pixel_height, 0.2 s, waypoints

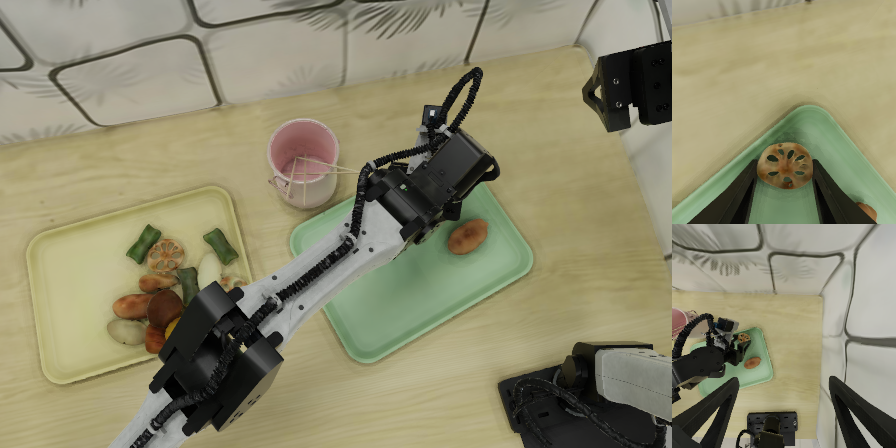R 301 492 309, -10 88 47, 97 -2 24, 94. L 135 771 315, 21 83 52, 97 -14 -18, 53. Camera 797, 0 95 31, 100 0 0

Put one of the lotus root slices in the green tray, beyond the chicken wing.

R637083305500500500501 L434176031506500496494
